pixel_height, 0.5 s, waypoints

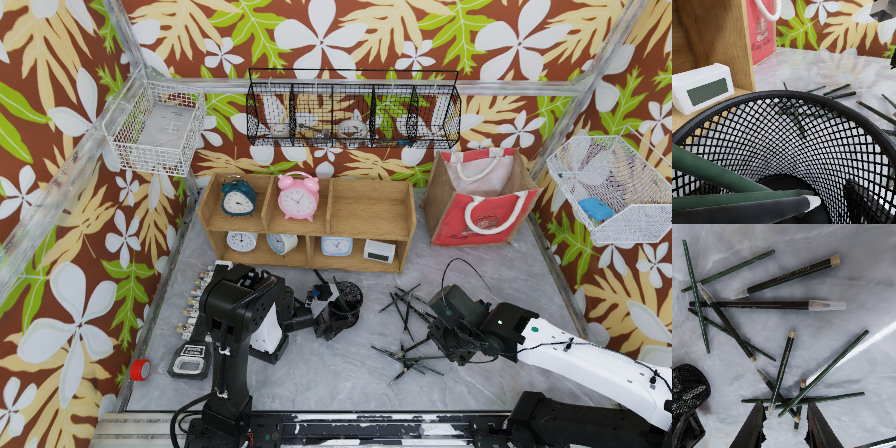R 241 786 306, -16 94 31, 63 34 -70, 30. L 30 826 406, 92 19 35, 35 -1 -93, 83. Camera 872, 1 77 64, 100 -1 0

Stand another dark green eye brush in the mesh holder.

R446350057451564510501 L344307046500500500495
